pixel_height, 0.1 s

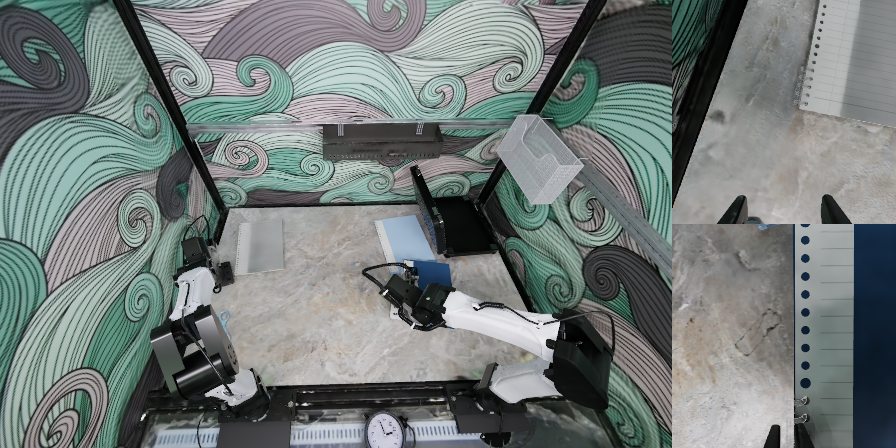R 200 789 336, 3 91 42, 99 4 -16, 7. L -373 777 432, -15 87 46, 94 -2 34, 40. Camera 889, 0 76 64, 100 1 0

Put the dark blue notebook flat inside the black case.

R414304111502492500493 L220295094489488498499
